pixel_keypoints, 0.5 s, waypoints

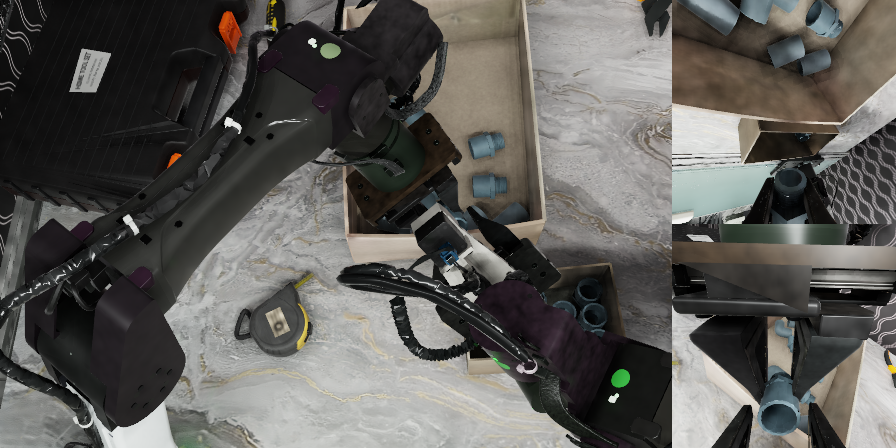R 119 10 732, -32 -63 71, 74 -63 -23, 41. L 106 -12 748, 57 48 67, 76 -61 -22, 23. Camera 868, -15 -36 -92

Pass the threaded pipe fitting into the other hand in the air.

R682649498600540497645485499 L542383500620467502594497498
